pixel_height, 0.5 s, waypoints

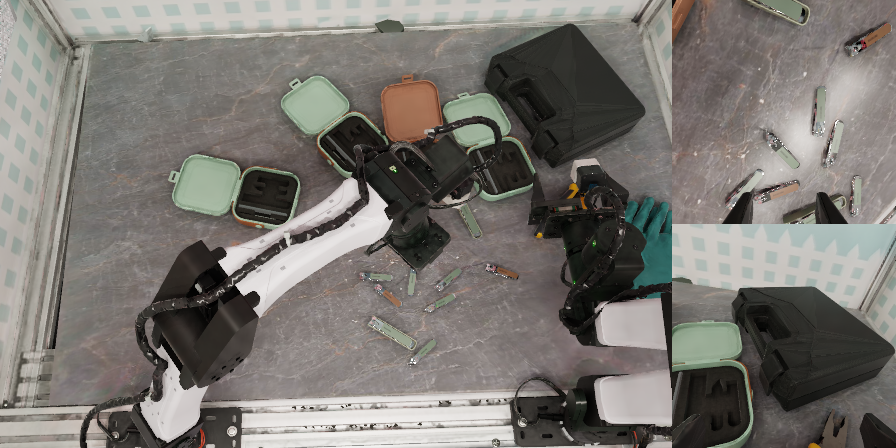R 352 777 385, 3 19 98, 98 -18 1, 91. L 109 777 270, 26 96 2, 65 -16 -75, 38. Camera 880, -2 93 37, 100 2 0

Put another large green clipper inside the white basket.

R568179103 L411293091509577515501
